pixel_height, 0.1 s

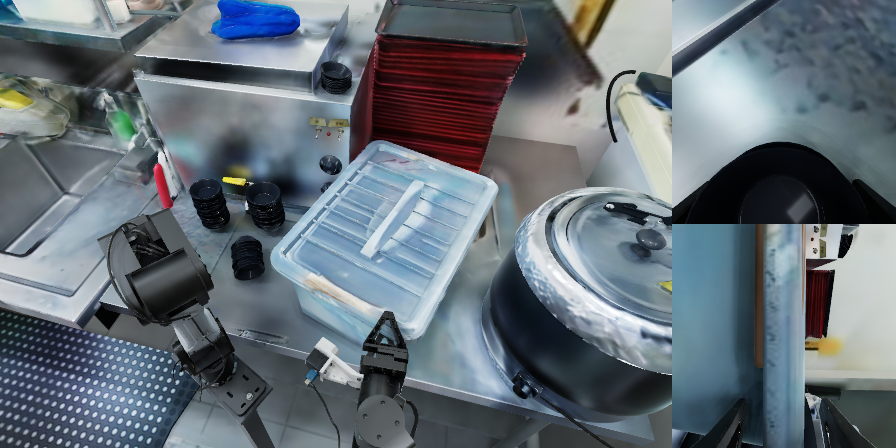R 83 583 297, 19 0 98, -1 -100 0, 56. L -402 767 530, -33 84 44, 80 0 59, 95. Camera 784, 0 74 67, 100 0 0

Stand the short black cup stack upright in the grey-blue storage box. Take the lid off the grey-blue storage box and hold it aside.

R386327201500500500499 L167274017500500501500
